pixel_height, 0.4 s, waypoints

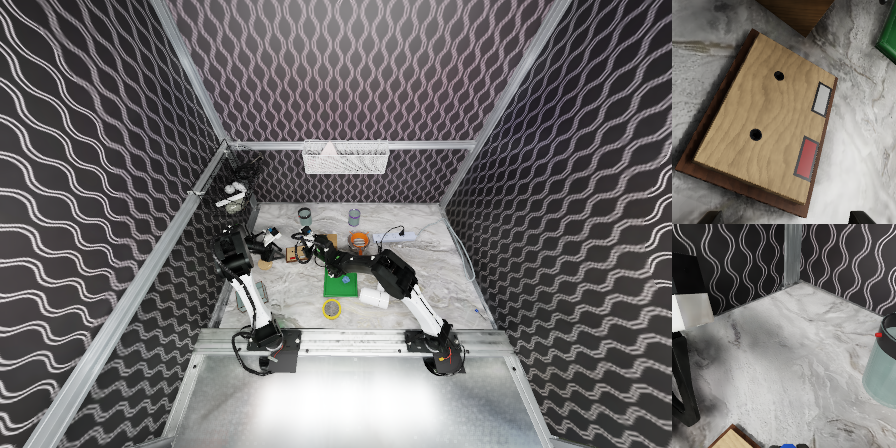R -164 763 525, -71 21 67, 69 0 73, 8. L -275 835 490, 78 62 11, 43 -40 -81, 58. Camera 887, -1 78 63, 100 1 0

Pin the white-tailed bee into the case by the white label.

R301244086499491498492 L280253052484497489501
